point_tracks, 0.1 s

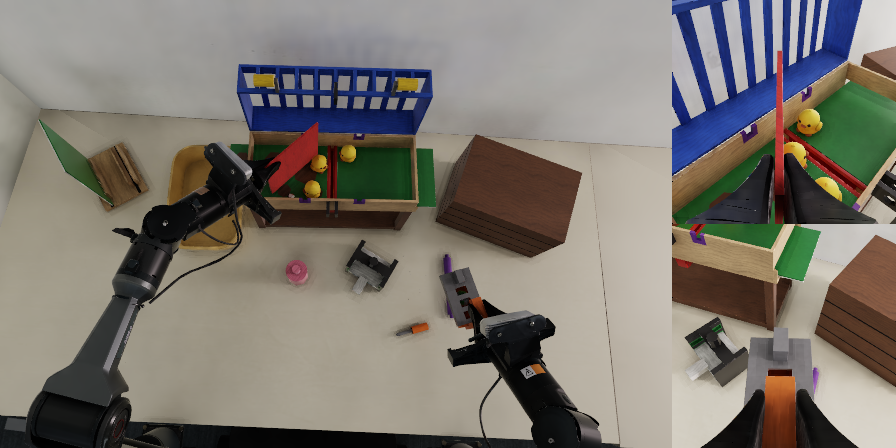R 233 140 725, -23 -53 81, 96 -25 11, 16. L -109 -101 770, 63 -50 59, 70 69 -16, 4. Camera 1002, 3 -28 -96
0: (520.7, 368.4, 0.627)
1: (468.4, 312.9, 0.723)
2: (488.7, 306.9, 0.727)
10: (218.7, 198.3, 0.699)
11: (277.8, 170.5, 0.768)
12: (268.5, 161.3, 0.772)

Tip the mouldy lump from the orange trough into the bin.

0: (520.6, 368.5, 0.627)
1: (472.8, 311.7, 0.724)
2: (484.2, 308.3, 0.726)
10: (223.6, 202.2, 0.700)
11: (281.5, 173.8, 0.770)
12: (273.7, 166.1, 0.773)
